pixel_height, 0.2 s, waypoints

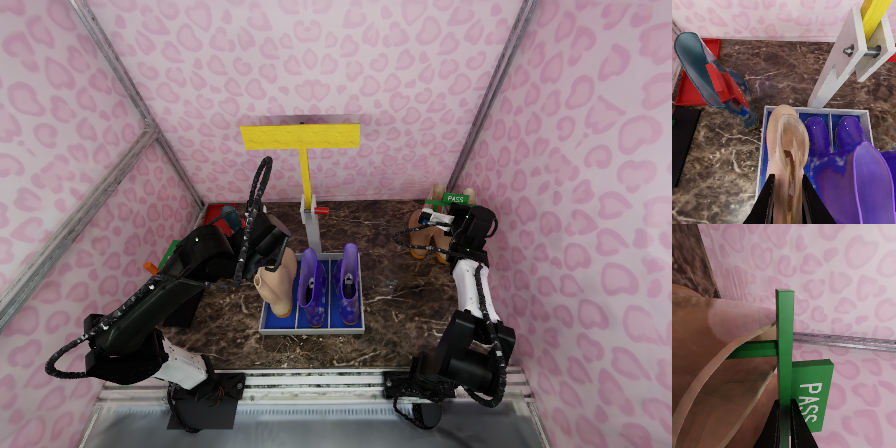R 357 607 554, 14 23 96, 5 -97 22, 8. L -186 541 368, -2 72 69, 100 -1 4, 19. Camera 889, -2 78 63, 100 2 0

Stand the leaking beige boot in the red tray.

R453208278498500501492 L266247348500500500481
